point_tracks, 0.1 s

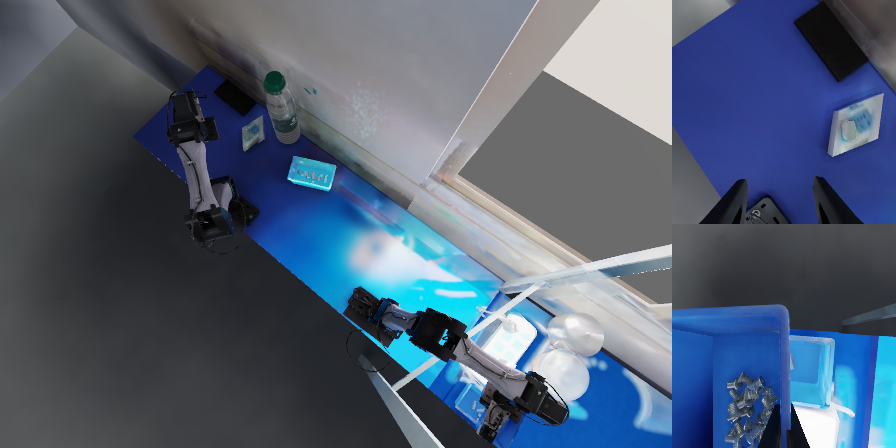R 421 505 1109, -12 62 77, -81 -51 28, 3. L -414 -292 1271, -13 -24 96, 97 -25 7, 49. Camera 1348, 0 -24 -97
0: (509.6, 395.9, 1.016)
1: (493.5, 411.4, 1.106)
2: (485.9, 406.0, 1.112)
10: (196.6, 131.6, 1.156)
11: (215.0, 128.3, 1.274)
12: (193.3, 133.4, 1.269)

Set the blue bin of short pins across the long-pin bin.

0: (505.8, 395.8, 1.045)
1: (486.3, 411.3, 1.132)
2: (480.2, 406.2, 1.138)
10: (196.6, 131.6, 1.156)
11: (215.0, 128.3, 1.274)
12: (193.1, 133.5, 1.269)
